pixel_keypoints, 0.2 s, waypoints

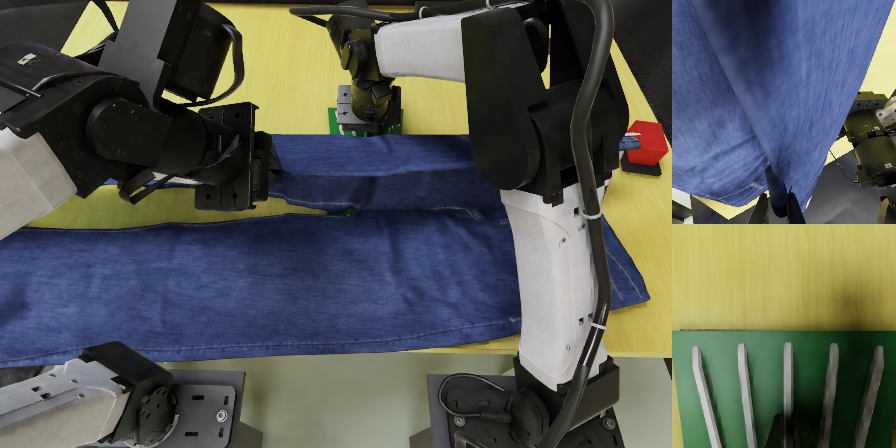R 54 -178 734, 3 12 99, 100 2 -4, 6. L -73 -58 470, 38 6 92, 1 -100 6, 10. Camera 558, 0 -52 -86

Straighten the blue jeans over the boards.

R529314499521358499532358499 L364390501437412500436438501
